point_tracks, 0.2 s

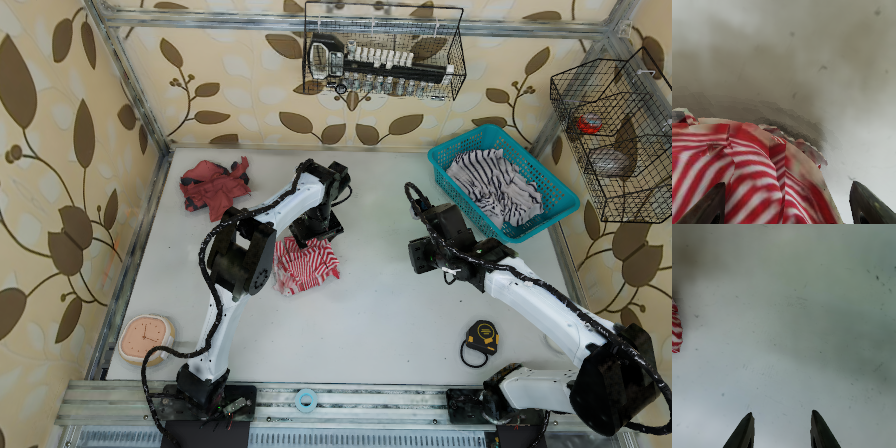R 187 54 927, -20 -5 98, 95 -27 19, 33. L -53 48 1048, -8 57 82, 87 -35 34, 73. Camera 961, 1 -55 -84
0: (443.5, 254.4, 0.810)
1: (408.3, 251.5, 0.922)
2: (429.5, 244.9, 0.932)
10: (317.3, 215.0, 0.950)
11: (331.0, 236.3, 1.064)
12: (298.5, 249.6, 1.032)

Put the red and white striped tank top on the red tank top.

0: (443.5, 254.3, 0.810)
1: (408.4, 251.3, 0.922)
2: (429.5, 244.8, 0.932)
10: (317.9, 219.8, 0.969)
11: (330.5, 241.3, 1.081)
12: (299.6, 254.1, 1.049)
